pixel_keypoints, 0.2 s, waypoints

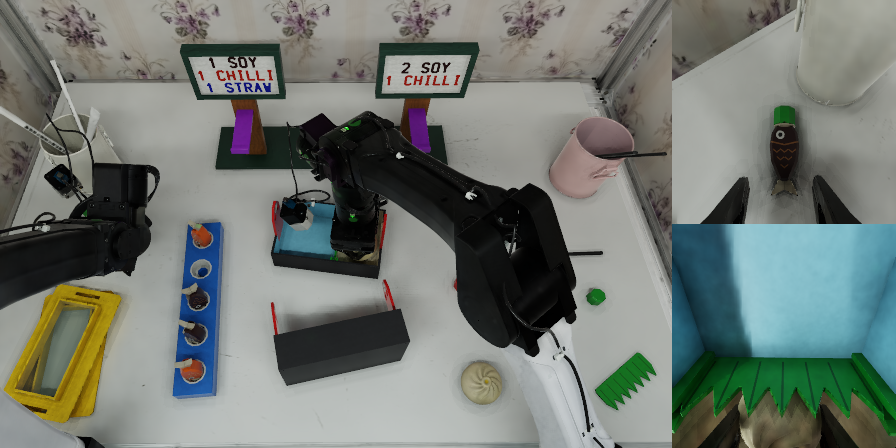R 36 26 772, 7 50 86, 14 -86 49, 48. L -389 2 771, -57 -10 82, 65 -67 37, 45. Camera 717, 0 -49 -87

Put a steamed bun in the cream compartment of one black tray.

R519465500518559494525490506 L281514500283485499253520501
